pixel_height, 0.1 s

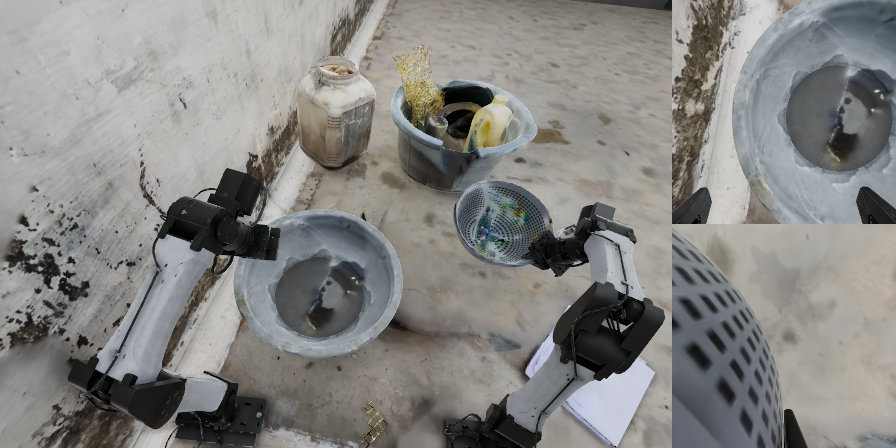R 544 728 500, -19 89 42, 58 45 -68, 7. L -165 579 419, 4 88 48, 100 1 -8, 92. Camera 895, 2 77 64, 100 -3 0

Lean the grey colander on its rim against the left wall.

R512250178513494504493 L267237325507499499495
